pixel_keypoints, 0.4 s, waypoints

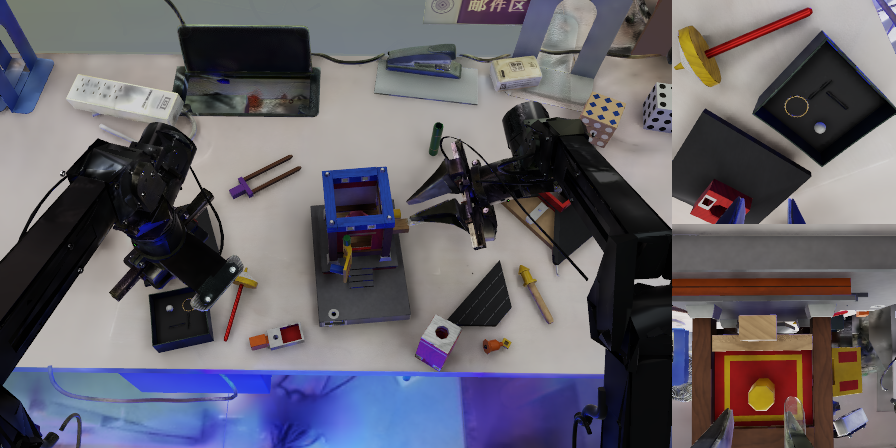R 114 -21 878, -88 29 37, 8 87 -48, 24. L -208 55 814, -1 43 91, -59 73 -35, 23. Camera 862, -1 -48 -88

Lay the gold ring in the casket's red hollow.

R662438500578460499582496501 L324547571334624556358585558
